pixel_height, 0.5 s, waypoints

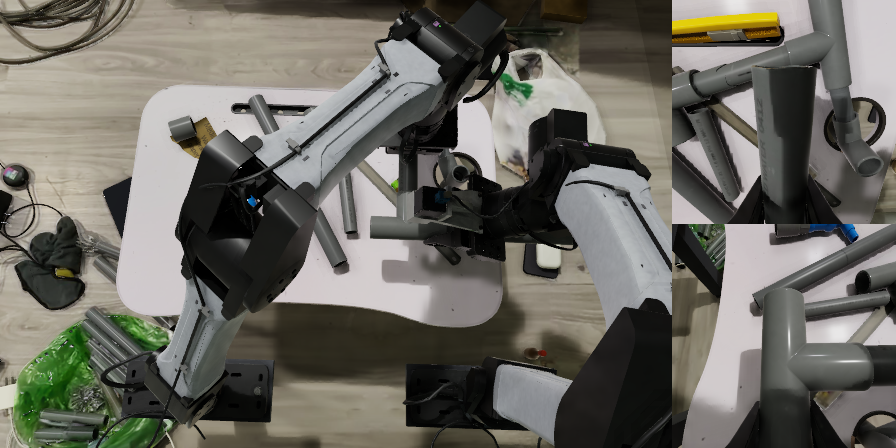R 123 638 165, -64 76 3, 5 1 100, 32. L 94 634 289, 2 100 9, 100 -1 -5, 26. Camera 734, -2 96 26, 100 2 0

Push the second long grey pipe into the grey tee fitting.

R431228099500500502468 L406148126494501505523
